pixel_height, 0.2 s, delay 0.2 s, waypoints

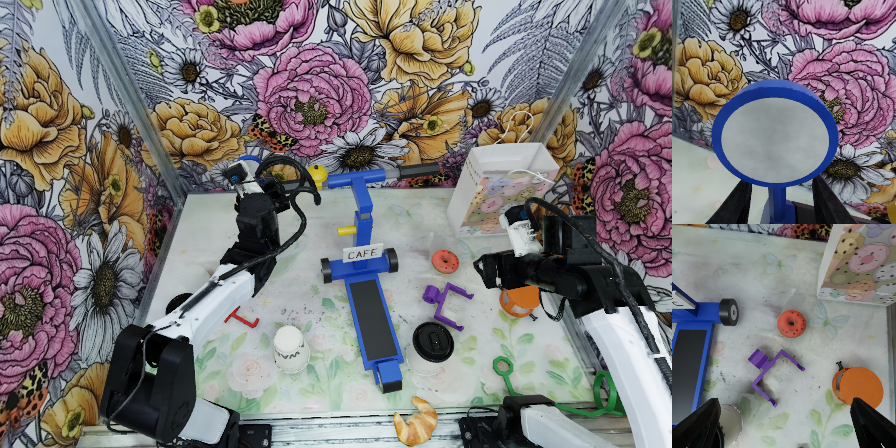R 343 597 394, -14 74 65, 98 1 21, 94. L -170 535 574, -18 0 98, 91 -37 17, 45. Camera 860, 0 77 64, 100 0 0

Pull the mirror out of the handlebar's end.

R500262262499500500500 L261182321498500501499
